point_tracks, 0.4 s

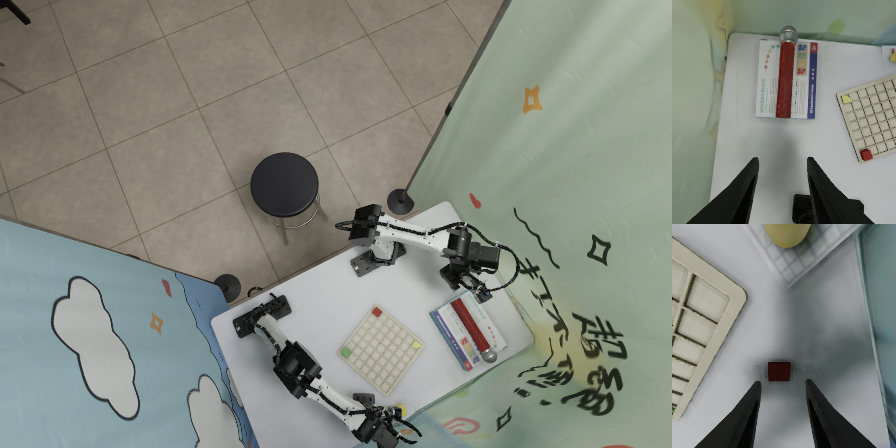R 85 589 1219, 2 27 96, -4 96 -27, 46. L 379 183 1151, 25 62 75, -85 51 -14, 50. Camera 1358, 0 -25 -97
0: (364.5, 414.5, 1.104)
1: (362.6, 395.5, 1.228)
2: (362.2, 417.6, 1.210)
10: (460.3, 262.6, 1.062)
11: (451.0, 290.1, 1.146)
12: (469.4, 277.8, 1.156)

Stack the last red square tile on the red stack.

0: (365.1, 413.6, 1.109)
1: (363.3, 394.4, 1.233)
2: (362.2, 416.6, 1.216)
10: (460.3, 262.6, 1.062)
11: (451.0, 290.0, 1.146)
12: (469.4, 277.9, 1.156)
